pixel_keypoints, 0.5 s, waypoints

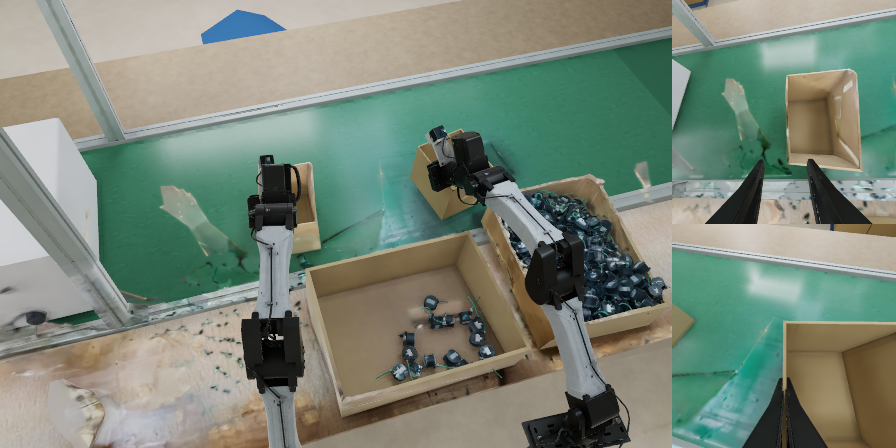R 246 -144 1374, -37 -21 90, 88 -39 27, 3. L -155 -41 1214, -25 -13 96, 97 -11 23, 45. Camera 1205, 0 -56 -83

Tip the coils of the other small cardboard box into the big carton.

R618441529591437529595434527 L440481500447471501416475499
